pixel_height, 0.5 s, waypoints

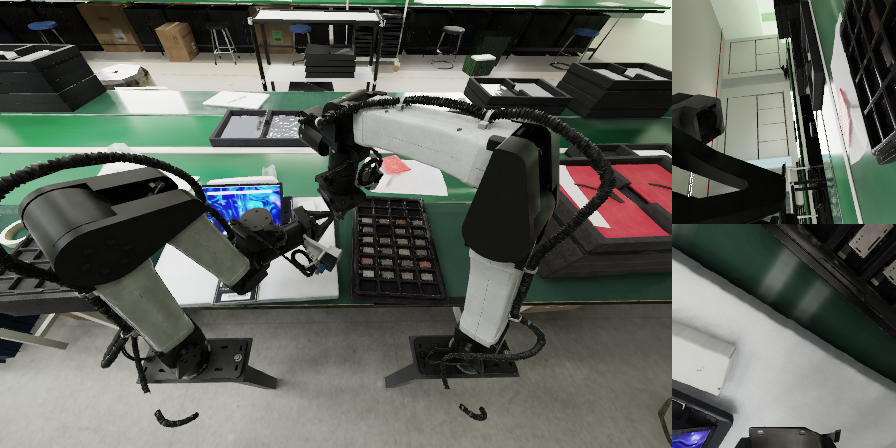R 7 417 365, -7 100 7, 57 10 -81, 28. L -6 427 359, 81 3 58, -8 99 6, 1. Camera 558, 1 79 62, 100 -1 0

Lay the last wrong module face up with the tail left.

R337209149501500500519 L331216133497500497499
